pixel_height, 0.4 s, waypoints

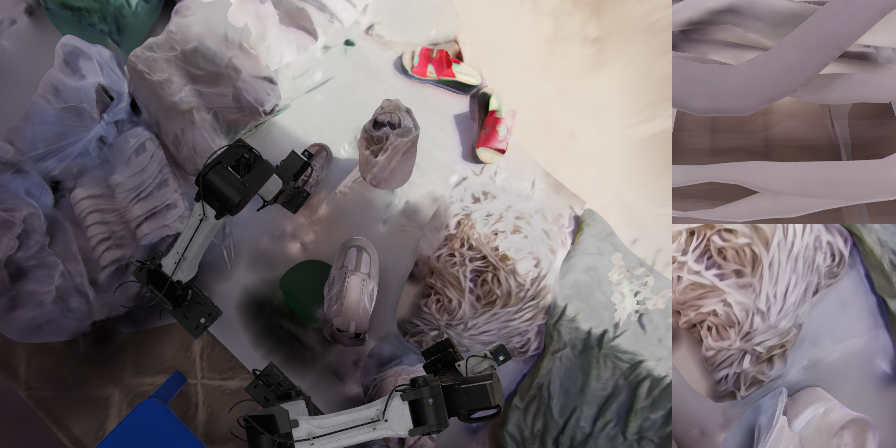R 243 1216 -61, 40 88 25, 52 0 -85, 94. L -120 1589 371, 10 98 20, 80 3 -60, 72. Camera 1647, 0 98 18, 100 0 0

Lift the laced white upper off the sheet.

R462368430500500500501 L289191059500500500523
